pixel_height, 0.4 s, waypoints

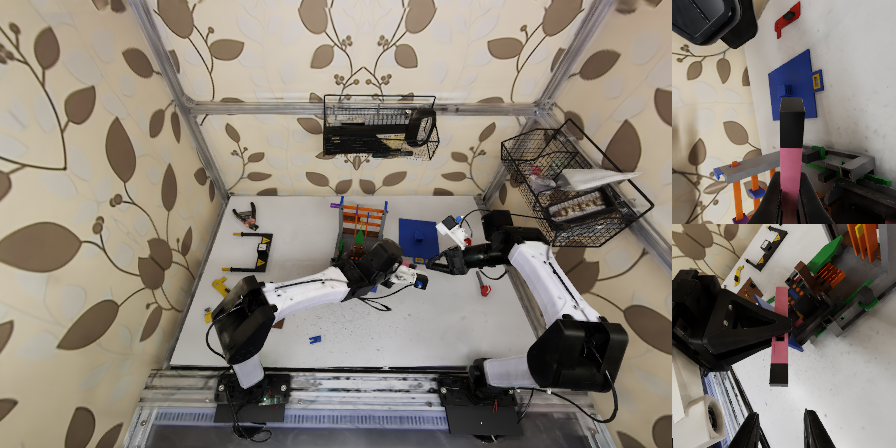R 259 662 396, -80 57 17, 54 59 60, 28. L 172 699 430, 55 57 61, -21 80 -56, 10. Camera 889, -1 78 63, 100 1 0

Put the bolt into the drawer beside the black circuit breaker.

R433259237491489487501 L396260188500500500490
